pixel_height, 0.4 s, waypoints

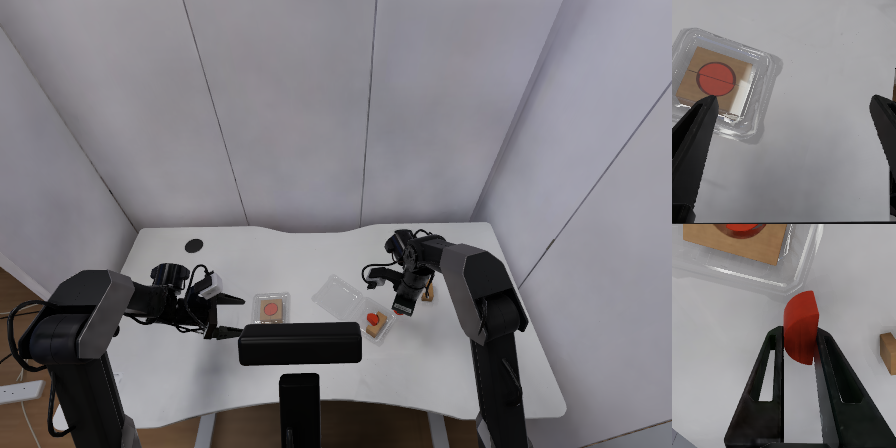R 166 807 419, -6 100 2, 39 0 92, 17. L -227 758 369, 85 50 16, 31 -23 -92, 88. Camera 891, 0 75 66, 100 0 0

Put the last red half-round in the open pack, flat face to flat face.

R385308084500541500494 L241316133500500500501
